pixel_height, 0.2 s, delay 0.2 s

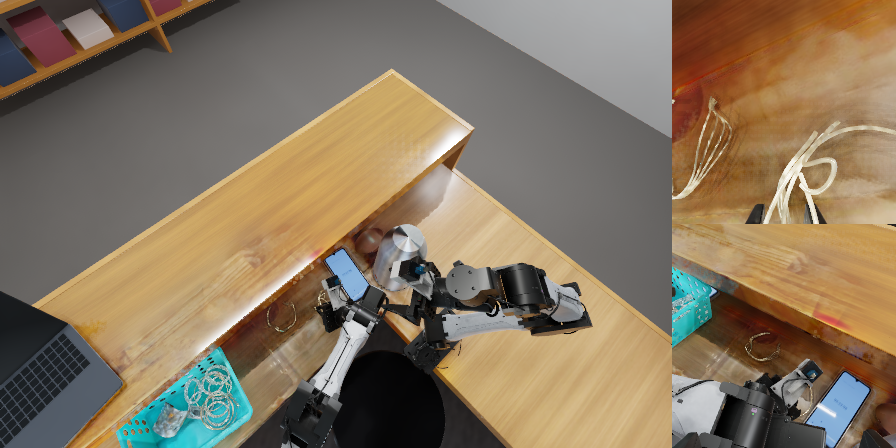R 115 706 208, -83 52 23, 27 1 96, 79. L -41 1047 249, -62 67 40, 77 44 46, 22. Camera 1092, 0 89 45, 100 0 0

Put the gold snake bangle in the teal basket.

R391288386500500500501 L322301068514496496495
